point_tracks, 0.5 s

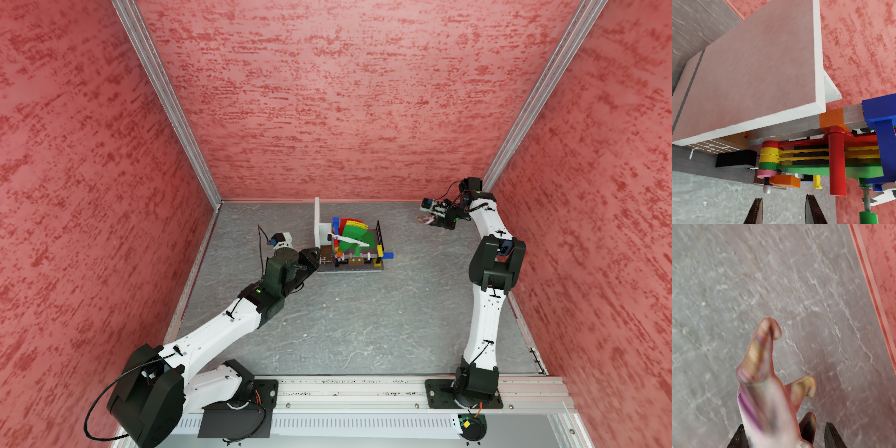R 378 -19 1066, -38 19 91, 31 -90 32, 44. L -62 88 810, 43 -38 82, 60 -56 -57, 23. Camera 892, 1 -64 -77
0: (457.2, 212.0, 0.957)
1: (431.5, 226.5, 1.055)
2: (434.7, 211.8, 1.076)
10: (292.5, 275.3, 0.712)
11: (319.3, 249.9, 0.797)
12: (311.1, 257.2, 0.822)

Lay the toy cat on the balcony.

0: (442.0, 204.4, 0.927)
1: (417.8, 215.7, 1.031)
2: (418.6, 210.9, 1.037)
10: (292.5, 275.2, 0.712)
11: (319.4, 249.9, 0.797)
12: (311.1, 257.3, 0.823)
